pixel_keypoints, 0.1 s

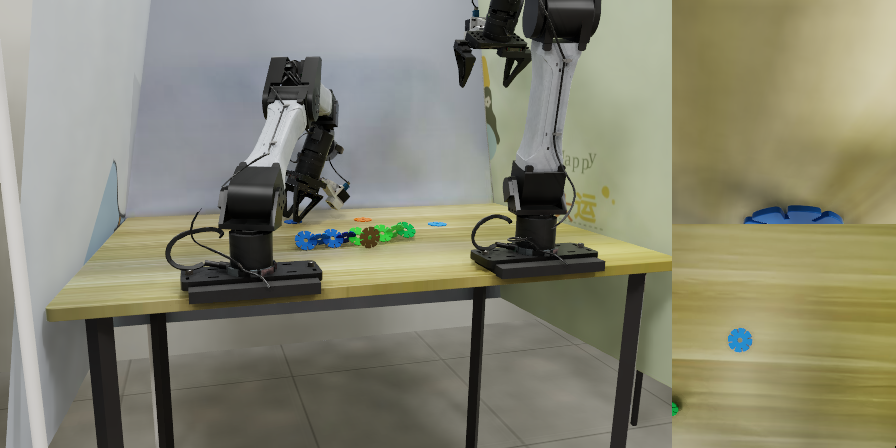R 299 -288 1159, -10 79 60, 97 -5 23, 94. L -96 -21 1277, -34 94 3, 45 19 -87, 56. Camera 262, 0 -98 -21

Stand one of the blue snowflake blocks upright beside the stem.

R664197500621286499674287501 L475418503465499500451489504
